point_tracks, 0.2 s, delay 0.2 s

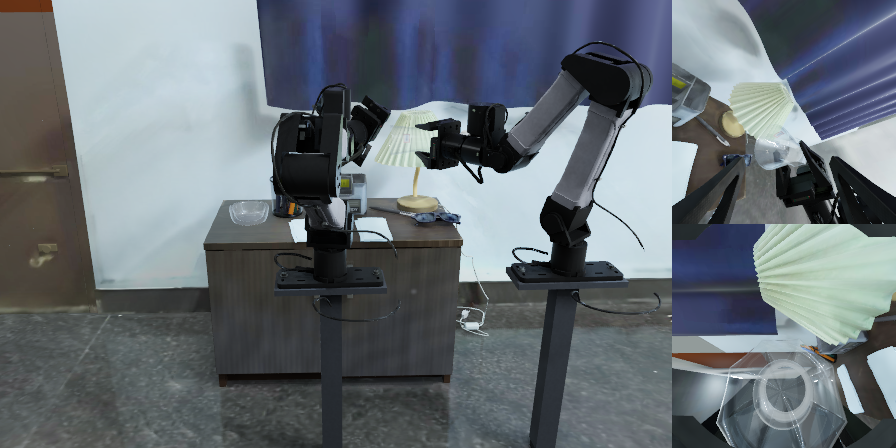R 195 -193 1358, -60 -26 76, 2 94 33, 60. L 87 -212 1308, 52 -26 82, 43 -74 -51, 91. Camera 691, -1 -94 -35
0: (461.0, 148.1, 1.267)
1: (421.7, 122.4, 1.345)
2: (420.6, 156.7, 1.371)
10: (348.3, 135.7, 1.210)
11: (387.5, 107.0, 1.280)
12: (364.0, 148.6, 1.337)

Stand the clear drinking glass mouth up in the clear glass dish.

0: (461.0, 148.2, 1.267)
1: (421.7, 124.8, 1.346)
2: (420.7, 154.3, 1.369)
10: (353.2, 146.8, 1.208)
11: (389.8, 119.7, 1.286)
12: (373.6, 167.1, 1.327)
